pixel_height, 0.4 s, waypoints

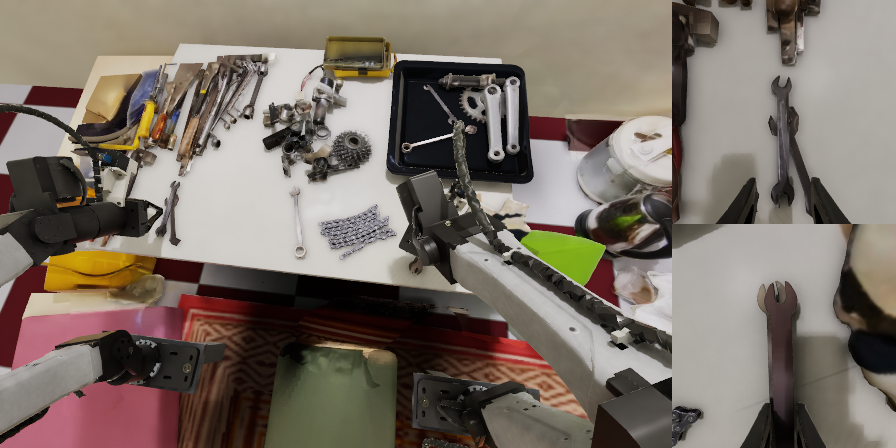R 149 593 161, 16 95 27, 88 -1 -48, 19. L -414 558 228, 7 87 48, 99 -1 -12, 39. Camera 618, -6 94 32, 100 6 0

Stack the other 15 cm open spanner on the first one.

R427241019501500501481 L148211060500500501499
